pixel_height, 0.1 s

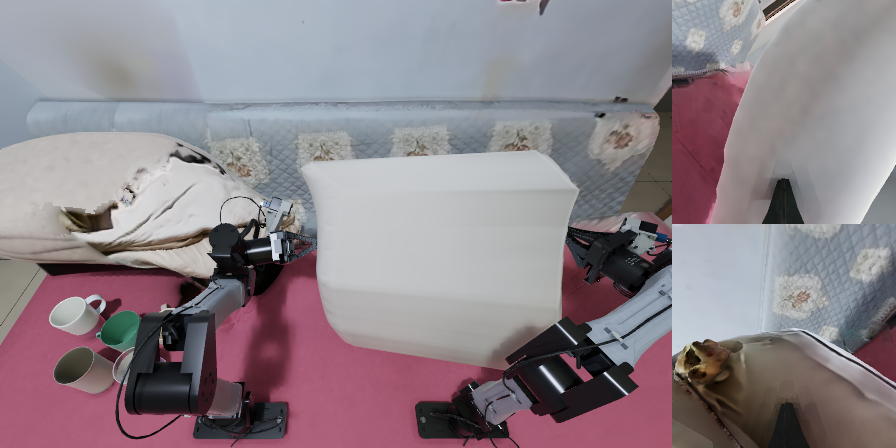R 447 481 375, -41 20 89, 22 97 -12, 0. L -45 568 407, 99 -4 14, 4 -86 -50, 0. Camera 885, 0 77 63, 100 0 0

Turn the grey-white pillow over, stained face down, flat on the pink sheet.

R550230382493491506500 L324250288478500496500
